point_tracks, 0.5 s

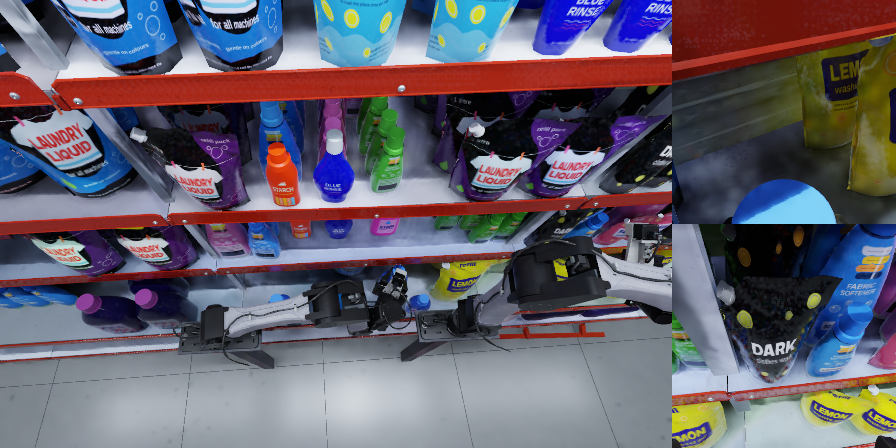R 603 65 771, 10 -46 88, 100 3 -10, 92. L 200 160 1112, 42 -73 55, 90 40 -16, 40. Camera 941, 0 -46 -89
0: (641.4, 286.6, 0.665)
1: (578.2, 252.3, 0.776)
2: (631.6, 254.0, 0.765)
10: (385.3, 305.1, 1.046)
11: (406.4, 277.3, 1.107)
12: (389.2, 269.5, 1.117)

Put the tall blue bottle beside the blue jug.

0: (641.4, 286.6, 0.665)
1: (578.2, 252.2, 0.776)
2: (631.6, 254.0, 0.765)
10: (386.5, 303.3, 1.027)
11: (401.9, 272.2, 1.090)
12: (396.0, 269.6, 1.093)
